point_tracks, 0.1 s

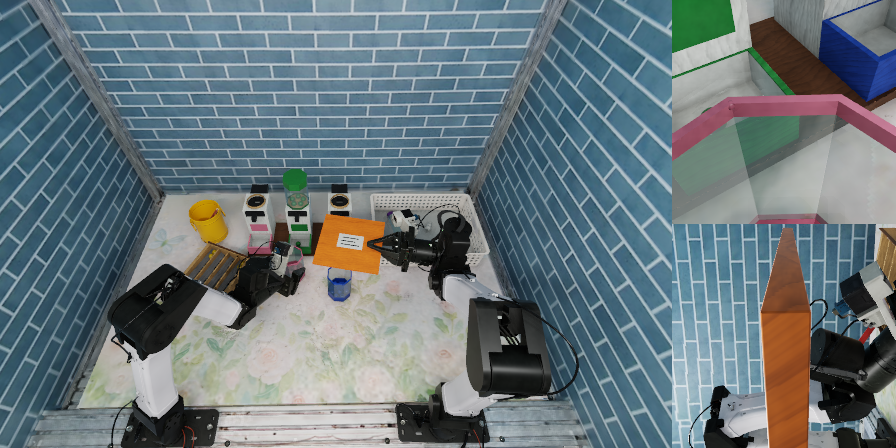R 86 50 773, -98 -13 12, 0 64 77, 6. L -128 125 965, 47 -33 82, 86 40 -33, 65. Camera 867, 0 -64 -77
0: (424.2, 252.5, 0.759)
1: (373.1, 241.9, 0.763)
2: (372.2, 248.4, 0.783)
10: (266.4, 286.2, 0.867)
11: (304.5, 272.7, 0.951)
12: (280.9, 260.0, 0.979)

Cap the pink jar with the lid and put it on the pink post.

0: (417.8, 256.9, 0.778)
1: (367.8, 247.1, 0.785)
2: (367.3, 251.9, 0.801)
10: (263.3, 283.3, 0.848)
11: (299.6, 274.4, 0.938)
12: (283.8, 263.0, 0.960)
